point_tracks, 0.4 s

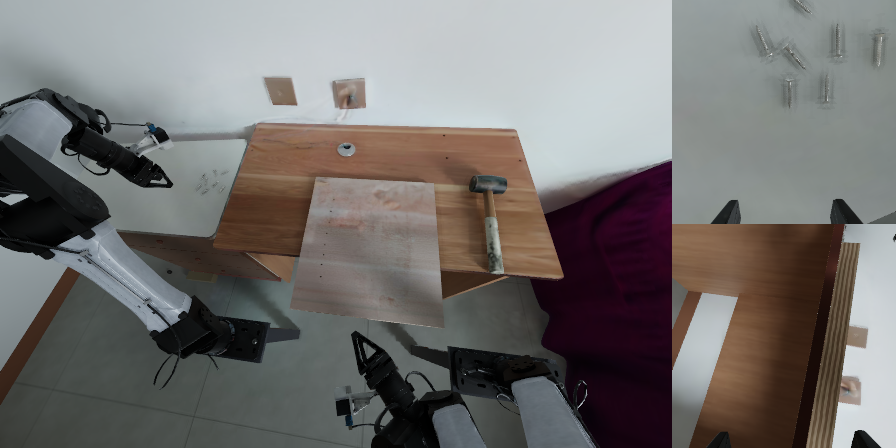R 54 264 507, -53 -58 62, -27 -57 -77, 65. L -489 -123 626, 20 29 94, 83 47 -32, 49. Camera 570, -7 -43 -90
0: (396.8, 395.3, 0.433)
1: (363.2, 342.8, 0.540)
2: (356.0, 336.6, 0.474)
10: (114.2, 155.9, 0.514)
11: (169.6, 185.5, 0.615)
12: (155.4, 175.5, 0.637)

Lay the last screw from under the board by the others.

0: (395.6, 396.6, 0.429)
1: (360.7, 343.9, 0.534)
2: (354.9, 337.1, 0.469)
10: (114.2, 155.8, 0.513)
11: (169.7, 185.5, 0.615)
12: (155.2, 175.3, 0.637)
